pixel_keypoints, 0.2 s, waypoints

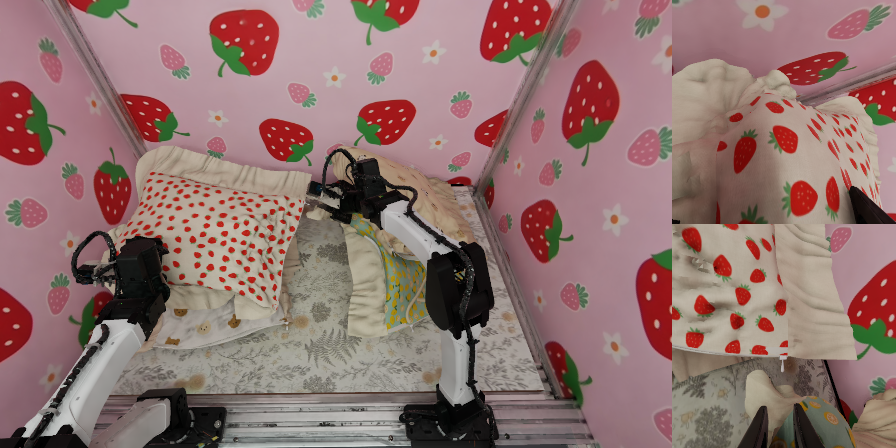R -36 -58 898, -70 -3 71, 21 -96 17, 19. L -464 77 773, -60 -31 73, 20 -95 -24, 88. Camera 876, 0 -63 -78

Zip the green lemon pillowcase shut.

R520464452483473456489447456 L316576498310524509306564493
